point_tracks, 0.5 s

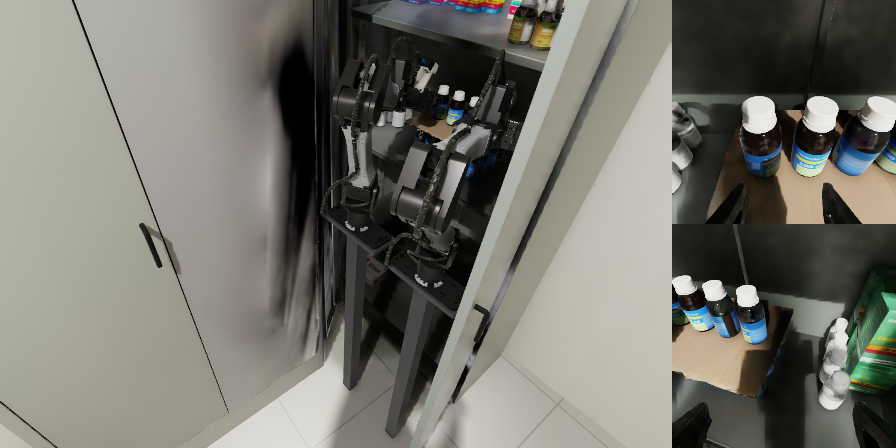R 408 -240 973, 51 -25 82, 84 36 -41, 93. L 299 -386 1184, 78 -17 61, 60 49 -63, 51. Camera 696, 0 -75 -66
0: (488.8, 131.7, 0.874)
1: (475.3, 123.7, 0.996)
2: (520.5, 135.3, 0.950)
10: (407.1, 97.5, 1.111)
11: (441.9, 102.2, 1.162)
12: (424.4, 95.6, 1.207)

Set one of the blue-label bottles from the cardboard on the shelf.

0: (488.8, 131.6, 0.874)
1: (475.3, 123.7, 0.996)
2: (520.5, 135.2, 0.950)
10: (407.3, 92.1, 1.129)
11: (442.8, 94.6, 1.173)
12: (426.1, 87.4, 1.217)
